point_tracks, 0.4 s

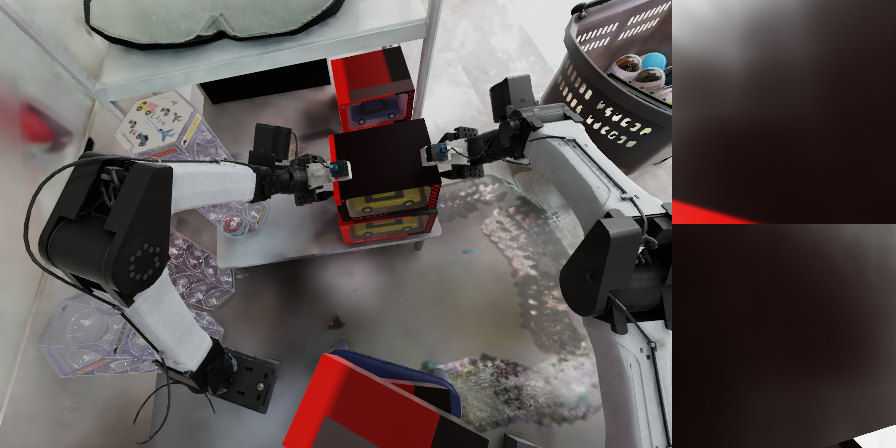R 223 -135 687, -55 9 83, -13 -99 2, 50. L -12 -98 716, 68 -7 73, 13 99 -3, 50. Camera 916, -13 -41 -90
0: (487.2, 147.7, 0.587)
1: (437.7, 178.9, 0.686)
2: (433.6, 148.1, 0.687)
10: (290.6, 180.1, 0.628)
11: (333.0, 196.9, 0.715)
12: (329.1, 167.2, 0.717)

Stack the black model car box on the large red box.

0: (477.4, 148.5, 0.584)
1: (426.9, 180.6, 0.677)
2: (421.7, 149.1, 0.678)
10: (295.2, 174.7, 0.616)
11: (340.7, 191.0, 0.696)
12: (337.3, 160.3, 0.695)
